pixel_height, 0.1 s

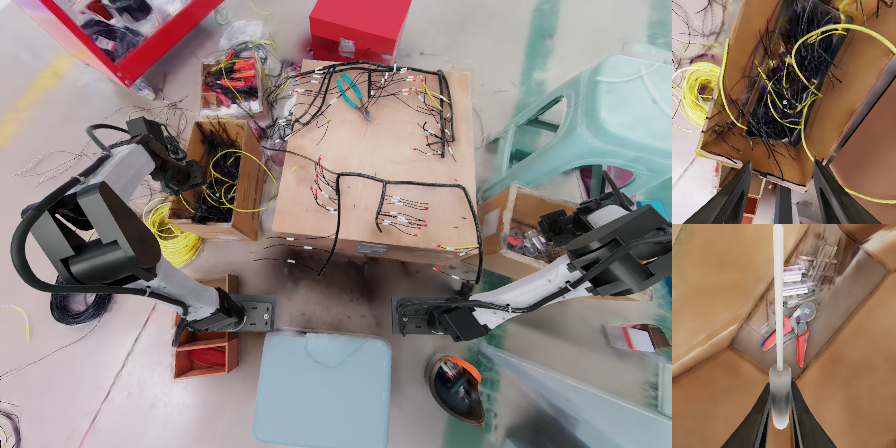R 669 788 198, 23 97 10, 29 3 -96, 16. L -415 681 316, -7 98 18, 93 0 36, 54. Camera 1011, 0 96 28, 100 0 0

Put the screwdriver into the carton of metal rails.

R535238198495501504484 L195185331500500500501
